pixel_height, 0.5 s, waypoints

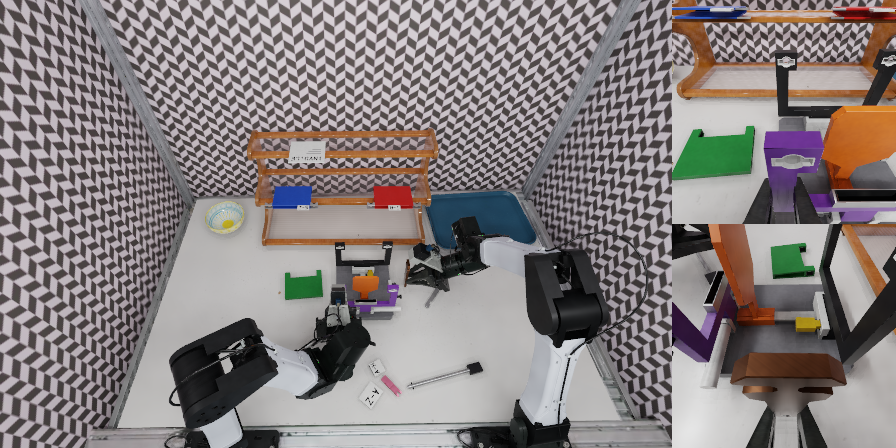R 178 814 480, -84 54 2, 2 0 100, 17. L -11 782 400, 0 26 97, 100 0 0, 16. Camera 875, -2 77 64, 100 2 0

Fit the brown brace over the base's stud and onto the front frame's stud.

R407278064499498506483 L339301092500500500484
